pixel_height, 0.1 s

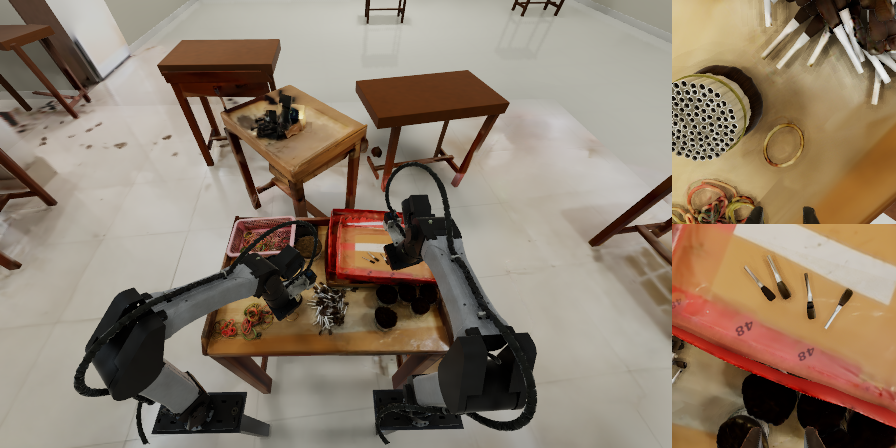R 162 631 404, -12 93 33, 95 1 32, 22. L -144 746 314, 10 99 7, 62 0 -78, 21. Camera 816, 0 76 65, 100 0 0

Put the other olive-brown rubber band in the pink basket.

R396260186500500500500 L290313058502509499499
